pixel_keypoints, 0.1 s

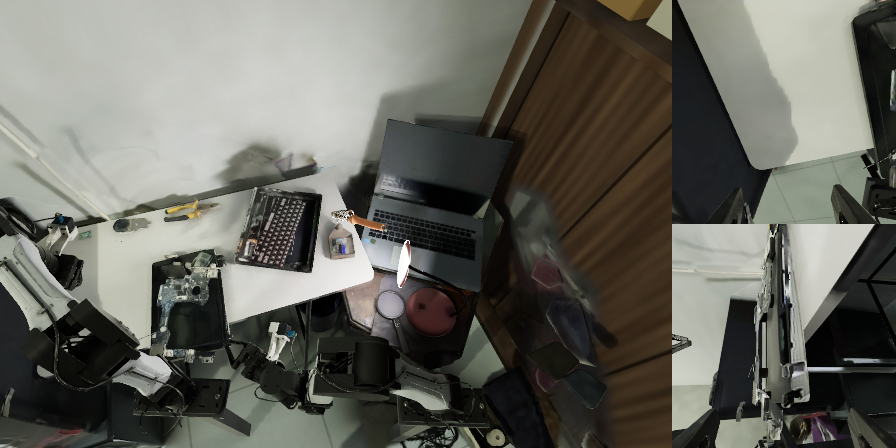R -246 310 897, -80 -38 47, 21 54 81, 88. L -595 122 785, -23 41 88, 97 15 18, 60. Camera 948, 1 -57 -82

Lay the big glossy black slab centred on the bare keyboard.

R427711520382665513403683519 L198555499245584499207577500
